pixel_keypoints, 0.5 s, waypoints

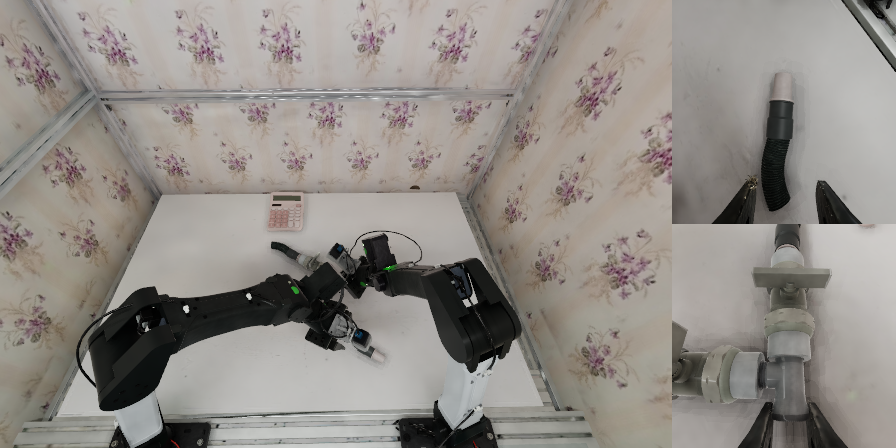R 14 157 868, -61 18 77, 52 -64 57, 25. L 21 271 716, 53 61 59, -45 79 -42, 43. Camera 791, 1 -64 -77

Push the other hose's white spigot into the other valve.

R534577500503584508507577492 L500650553518700546531662544
